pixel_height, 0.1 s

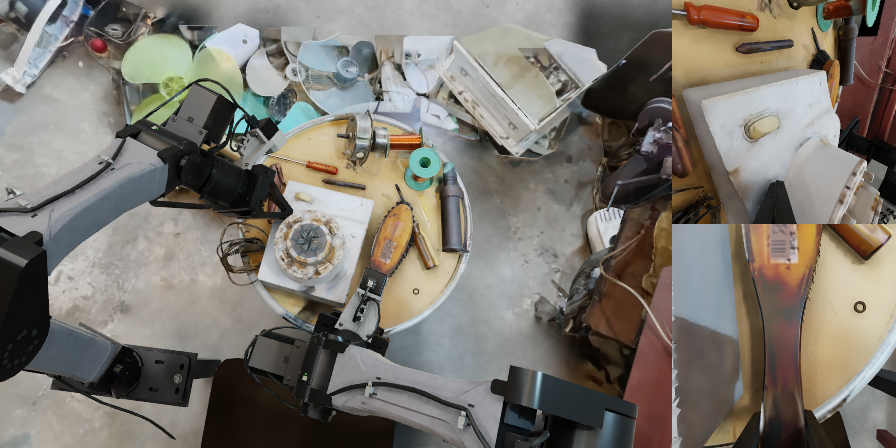R 34 793 57, 21 88 42, 92 -4 -39, 29. L -78 739 221, 71 69 -18, 66 -73 -18, 0. Camera 822, 0 97 26, 100 0 0

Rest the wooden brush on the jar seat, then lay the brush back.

R358327080501501504471 L282216072499500504500
